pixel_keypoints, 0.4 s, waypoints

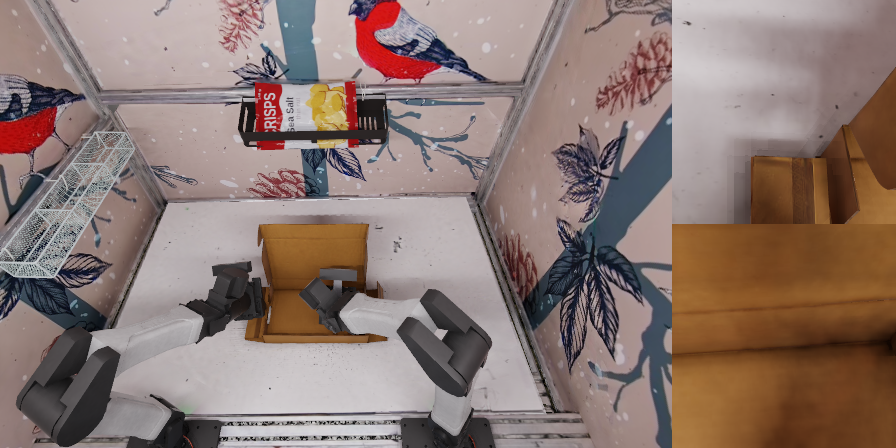R 5 254 930, 5 2 100, 100 5 -5, 41. L -219 232 929, 16 -4 99, 98 -12 -16, 43. Camera 887, -2 -65 -76

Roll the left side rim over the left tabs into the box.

R501659502491642502516644500 L402646500431623500412625499
